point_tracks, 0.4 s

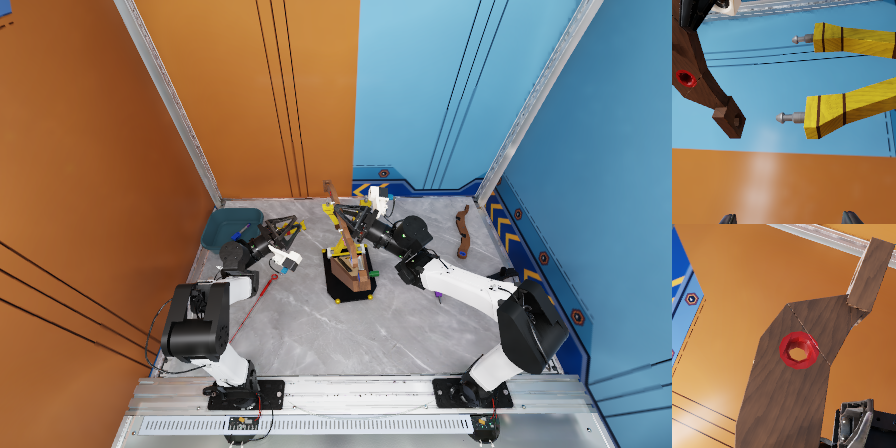R 6 -33 694, -87 -49 9, -8 31 95, 30. L -116 -1 785, 81 -57 16, 14 44 89, 48. Camera 876, -1 -64 -76
0: (380.5, 234.1, 0.683)
1: (339.4, 207.1, 0.670)
2: (337.6, 214.2, 0.717)
10: (259.2, 247.9, 0.766)
11: (298.2, 228.6, 0.815)
12: (291.8, 218.0, 0.755)

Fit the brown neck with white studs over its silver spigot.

0: (379.6, 240.3, 0.694)
1: (338.4, 215.9, 0.692)
2: (337.6, 218.5, 0.711)
10: (259.2, 247.9, 0.766)
11: (298.2, 228.5, 0.814)
12: (291.8, 218.0, 0.755)
